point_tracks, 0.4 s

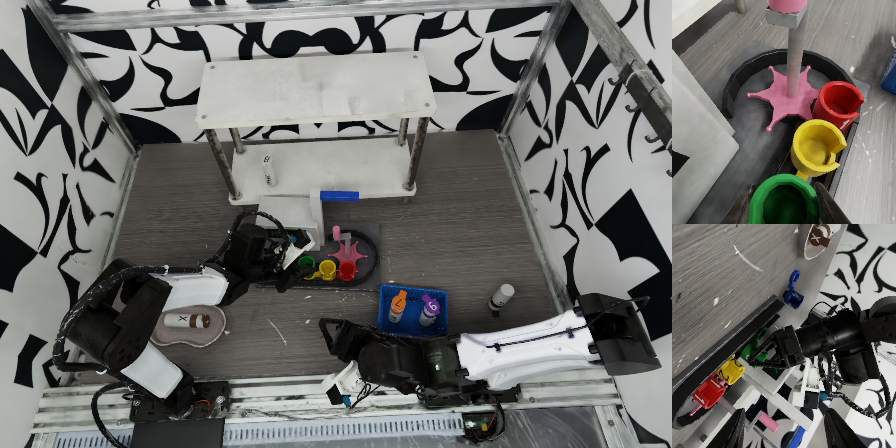R -5 200 788, -68 -27 68, -61 -32 -73, 56. L -69 96 961, 74 -2 67, 46 74 -49, 39. Camera 933, -2 -53 -85
0: (379.3, 356.8, 0.706)
1: (344.7, 328.9, 0.816)
2: (321.1, 323.6, 0.761)
10: (263.8, 268.7, 0.881)
11: (312.4, 274.1, 0.947)
12: (301.9, 254.4, 0.976)

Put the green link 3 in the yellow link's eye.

0: (379.3, 356.8, 0.706)
1: (344.8, 328.9, 0.816)
2: (321.1, 323.5, 0.761)
10: (264.1, 270.4, 0.886)
11: (311.3, 273.7, 0.955)
12: (303.0, 258.0, 0.978)
